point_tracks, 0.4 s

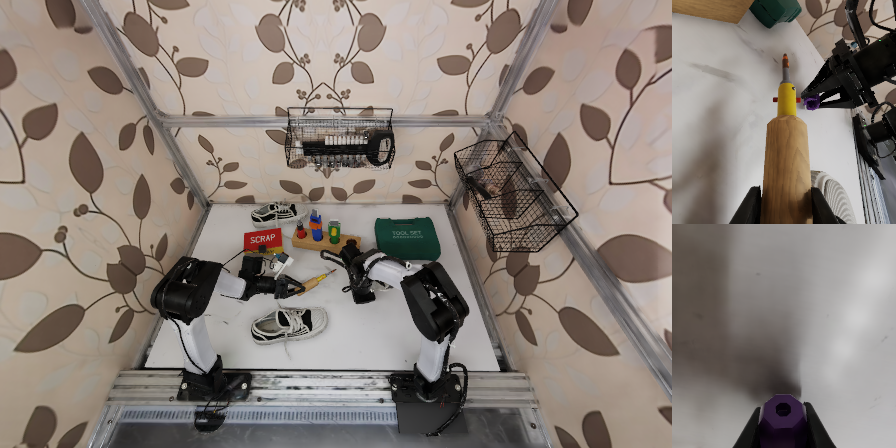R 83 255 935, -1 60 80, 19 79 -59, 27. L -122 220 928, 96 14 26, 25 4 -97, 30. Camera 912, -1 -63 -77
0: (363.0, 282.1, 0.839)
1: (358.1, 290.5, 0.949)
2: (361.4, 303.1, 0.922)
10: (265.4, 284.7, 0.897)
11: (301.7, 289.4, 0.904)
12: (299.9, 285.5, 0.952)

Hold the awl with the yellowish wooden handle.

0: (362.9, 284.1, 0.845)
1: (359.7, 296.9, 0.945)
2: (361.0, 302.3, 0.932)
10: (265.4, 284.6, 0.897)
11: (301.1, 288.2, 0.918)
12: (300.4, 286.6, 0.938)
